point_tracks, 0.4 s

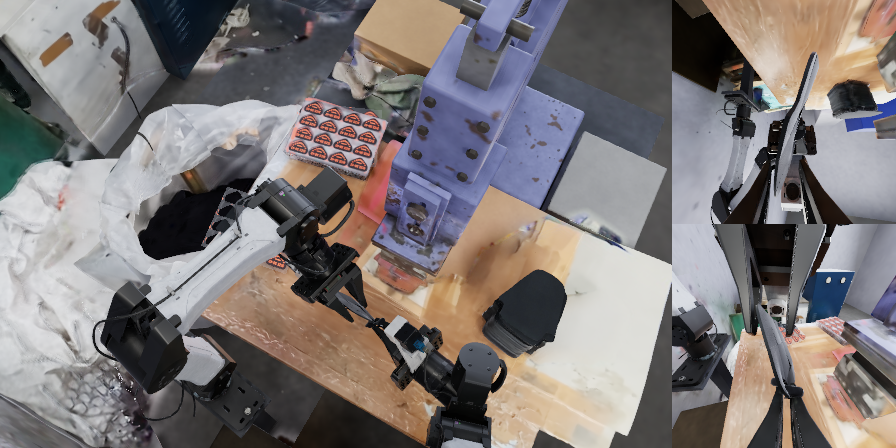R 70 166 1030, -71 -54 46, 68 -70 23, 9. L 28 130 987, 54 72 43, 69 -68 27, 29. Camera 1176, 0 -37 -93
0: (437.6, 374.7, 0.975)
1: (373.7, 333.4, 1.027)
2: (385.4, 320.4, 1.033)
10: (310.6, 253.8, 0.935)
11: (364.6, 296.8, 0.994)
12: (343.0, 319.5, 0.980)

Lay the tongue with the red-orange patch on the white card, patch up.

0: (437.6, 374.7, 0.975)
1: (375.4, 331.4, 1.028)
2: (383.6, 322.3, 1.032)
10: (305.2, 246.8, 0.929)
11: (362.2, 288.0, 0.989)
12: (335.7, 315.8, 0.973)
